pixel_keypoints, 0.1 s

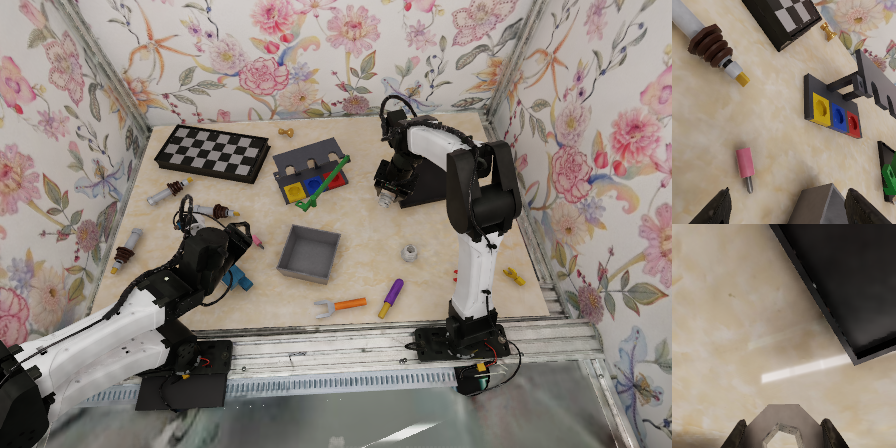R 138 -76 949, -14 48 86, 91 40 -8, 42. L -232 26 836, 12 -46 88, 66 -62 -41, 67. Camera 834, -3 -53 -85

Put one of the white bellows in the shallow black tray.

R561427515547475499553479500 L378584463410533487396574472
